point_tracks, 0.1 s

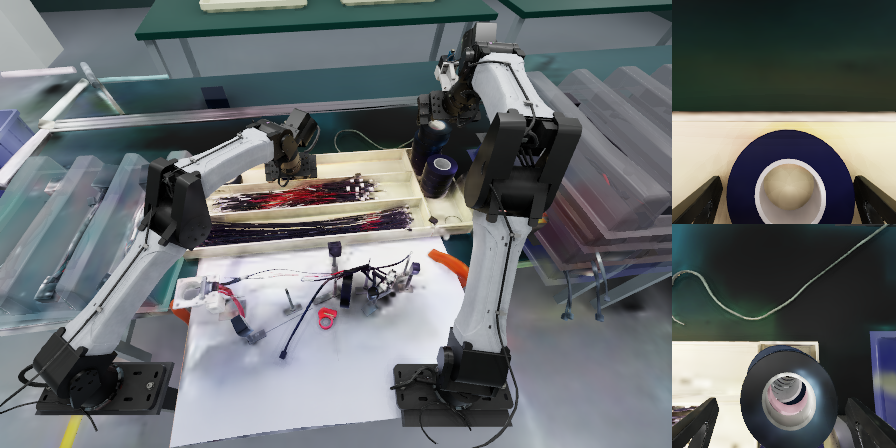R 259 -266 737, -6 4 100, 99 -8 6, 94. L -126 -147 851, -6 10 99, 99 -8 7, 94. Camera 626, 0 -59 -81
0: (461.1, 96.8, 0.618)
1: (415.9, 120.5, 0.734)
2: (459.5, 118.0, 0.741)
10: (288.9, 160.8, 0.732)
11: (312.5, 172.6, 0.855)
12: (273.4, 175.1, 0.847)

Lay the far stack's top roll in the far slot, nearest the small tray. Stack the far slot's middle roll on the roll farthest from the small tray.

0: (458.8, 102.5, 0.635)
1: (415.1, 125.3, 0.751)
2: (458.0, 123.0, 0.758)
10: (288.8, 159.5, 0.731)
11: (312.6, 170.7, 0.854)
12: (273.3, 173.6, 0.846)
